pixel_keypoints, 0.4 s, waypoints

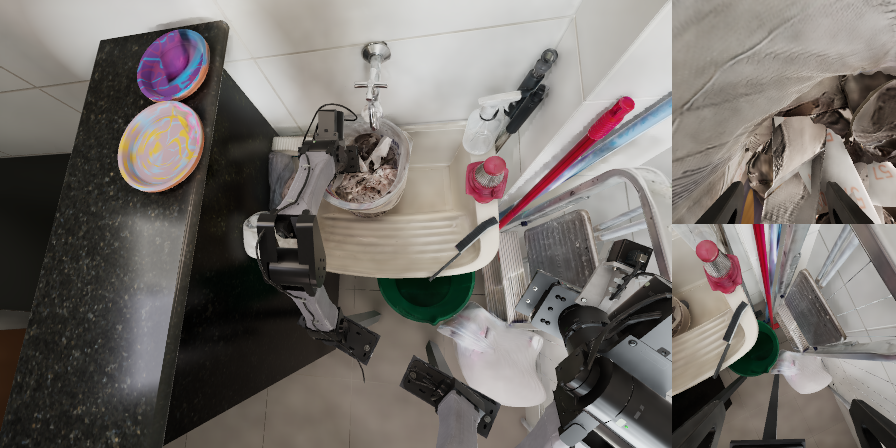R 349 108 490, 43 -21 88, 86 40 -32, 92. L 17 -168 913, 17 -10 98, 98 -9 -18, 59. Camera 1080, -23 -23 -95

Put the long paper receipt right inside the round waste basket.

R754670500 L497399463521402467490408469
